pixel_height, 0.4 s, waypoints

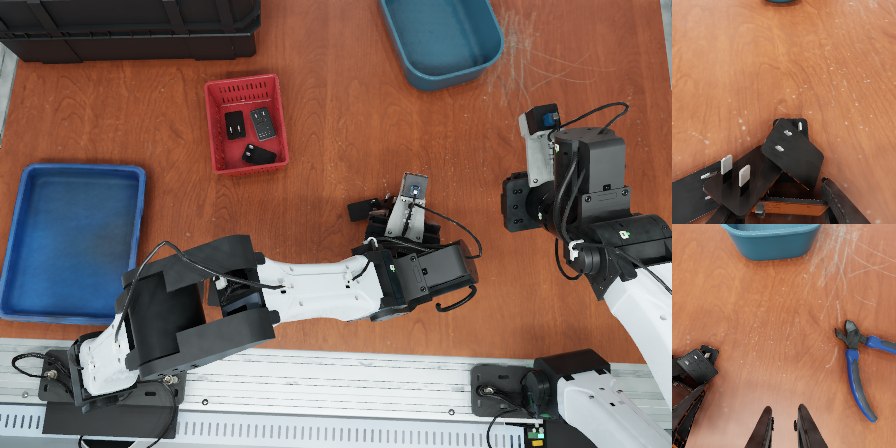R 257 723 256, -10 82 56, 98 0 18, 18. L 117 834 237, 15 66 73, 98 0 -19, 50. Camera 855, 2 96 26, 100 -2 0

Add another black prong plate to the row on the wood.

R518182132500500500501 L406214040500500500494
